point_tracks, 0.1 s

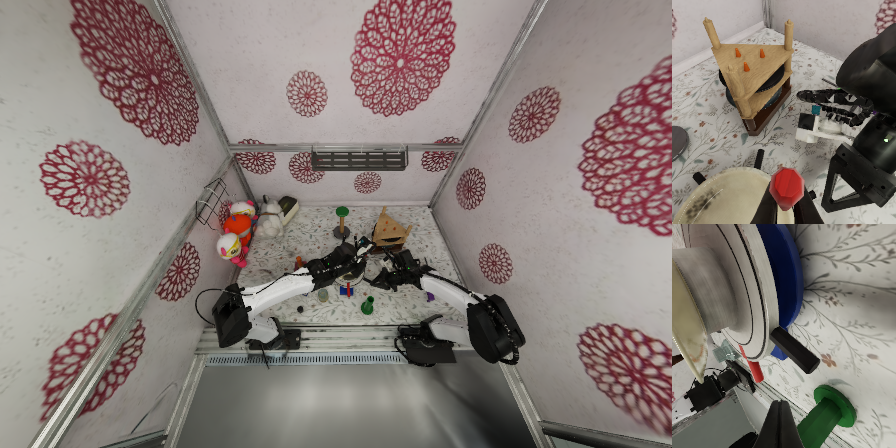R 165 263 831, -75 38 54, 64 63 44, 0. L 113 134 750, 67 -10 73, 63 59 -50, 12. Camera 897, -1 -64 -77
0: (398.4, 277.4, 0.766)
1: (372.0, 282.4, 0.827)
2: (374.5, 284.7, 0.836)
10: (345.1, 265.3, 0.662)
11: (367.1, 260.2, 0.742)
12: (361.5, 254.9, 0.758)

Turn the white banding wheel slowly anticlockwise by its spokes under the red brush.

0: (396.1, 278.8, 0.764)
1: (370.3, 284.4, 0.827)
2: (372.8, 287.5, 0.832)
10: (345.1, 265.3, 0.662)
11: (366.1, 259.2, 0.745)
12: (362.6, 255.8, 0.755)
